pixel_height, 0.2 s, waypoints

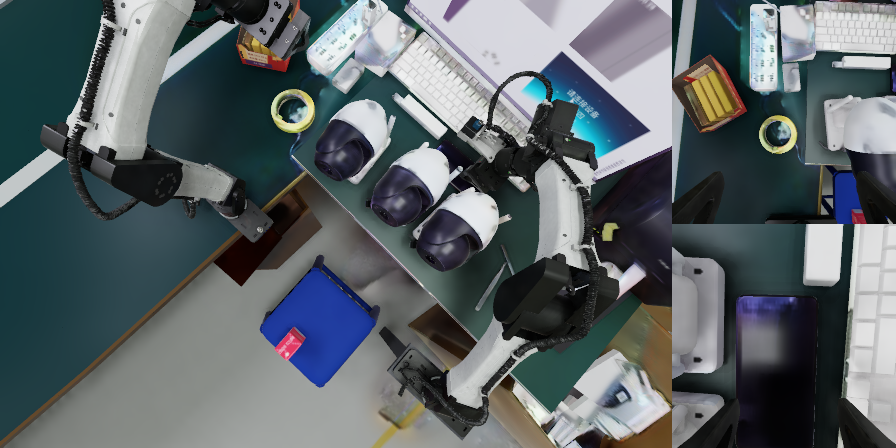R 315 746 253, -28 92 28, 67 -2 74, 71. L -88 492 401, 32 89 33, 73 -1 -68, 94. Camera 803, 0 99 15, 100 0 0

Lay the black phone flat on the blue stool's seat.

R471163040501506498501 L281024311
